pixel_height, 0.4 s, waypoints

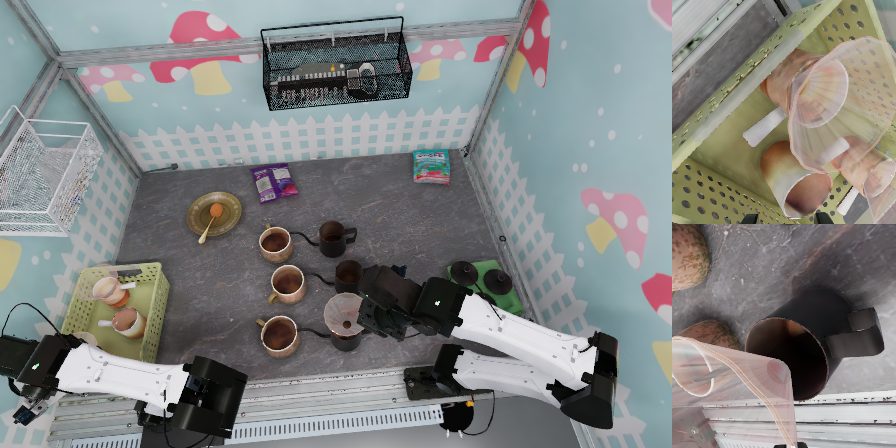R 49 772 254, -43 89 17, 84 46 -29, 5. L -526 769 171, -38 89 26, -73 -46 51, 26. Camera 933, -2 84 55, 100 2 0

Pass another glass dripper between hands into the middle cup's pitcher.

R365321160500500500495 L083366150500493500501
